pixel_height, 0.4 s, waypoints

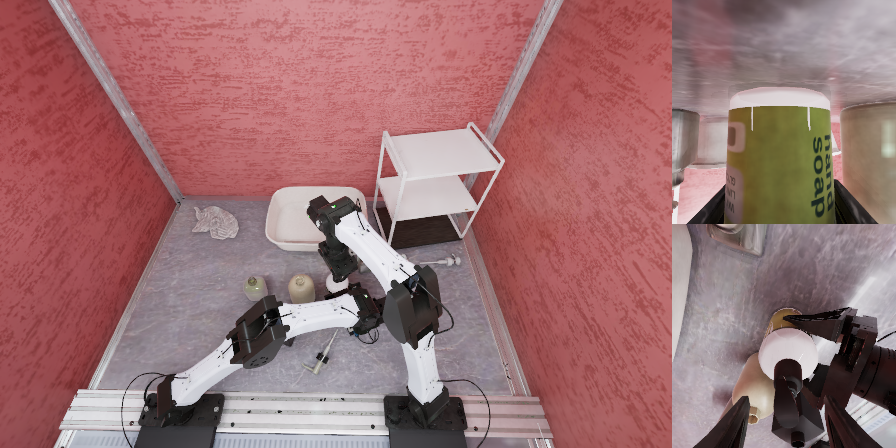R 0 724 429, -1 100 1, 48 2 -88, 56. L 2 831 425, -33 53 78, -92 0 -40, 65. Camera 898, 0 77 64, 100 0 0

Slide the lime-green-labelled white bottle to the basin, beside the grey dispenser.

R339266199507491502501 L338289067500500500459
